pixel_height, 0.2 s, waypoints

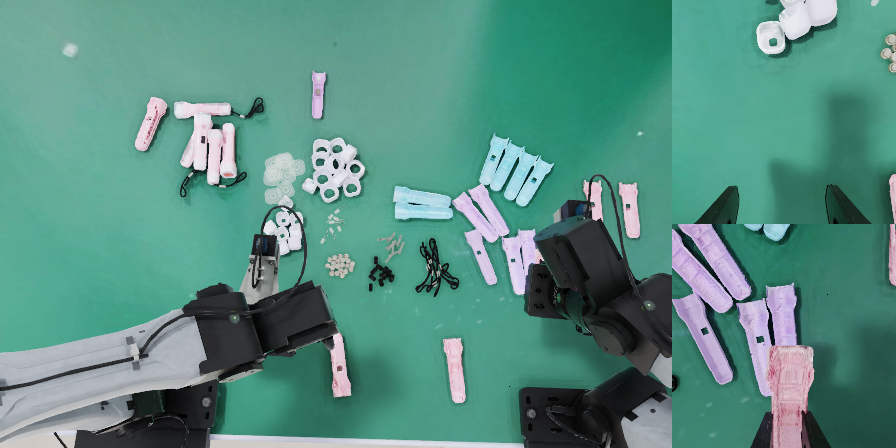R 287 746 148, 4 93 36, 100 -1 -9, 18. L -105 758 102, -1 96 28, 100 4 -8, 55. Camera 819, -1 95 30, 100 1 0

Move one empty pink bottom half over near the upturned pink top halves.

R571280072498489500485 L282332063506488498501
